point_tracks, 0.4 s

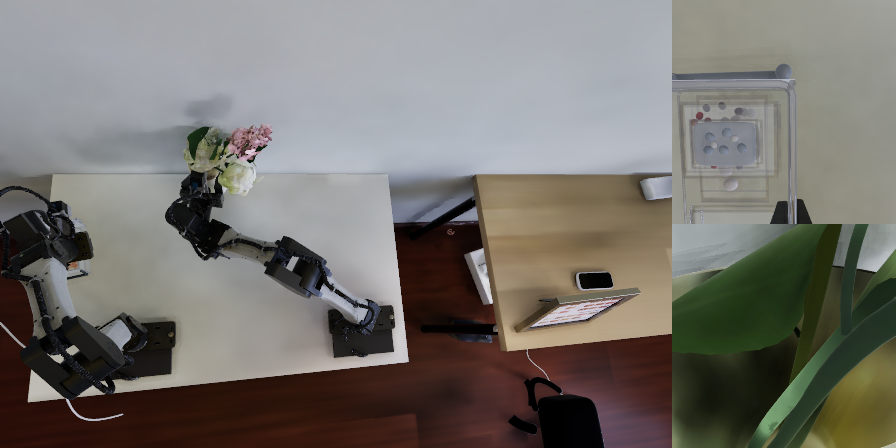R -346 -141 1045, 6 -92 38, 98 12 13, 55. L -658 51 990, -27 -11 96, 95 -19 24, 3. Camera 1158, 19 -25 -95
0: (199.3, 212.3, 1.000)
1: (193.6, 169.8, 1.040)
2: (221.9, 173.6, 1.050)
10: (59.3, 252.3, 0.875)
11: (83.9, 243.2, 0.993)
12: (74.0, 244.9, 0.988)

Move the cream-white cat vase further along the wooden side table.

0: (200.1, 214.4, 0.996)
1: (195.1, 171.9, 1.036)
2: (222.0, 175.4, 1.046)
10: (59.4, 252.4, 0.876)
11: (83.4, 243.3, 0.993)
12: (74.6, 244.9, 0.988)
